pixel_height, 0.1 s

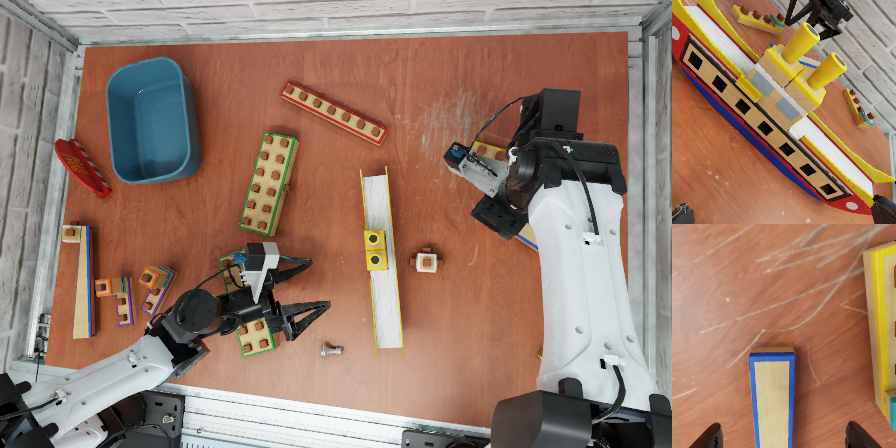R 166 633 93, 2 100 2, 61 -3 79, 67. L -141 613 -39, 90 30 31, 43 -62 -66, 93. Camera 696, -16 98 10, 99 17 0

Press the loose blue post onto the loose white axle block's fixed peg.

R500206059498499503501 L313284084500500500501
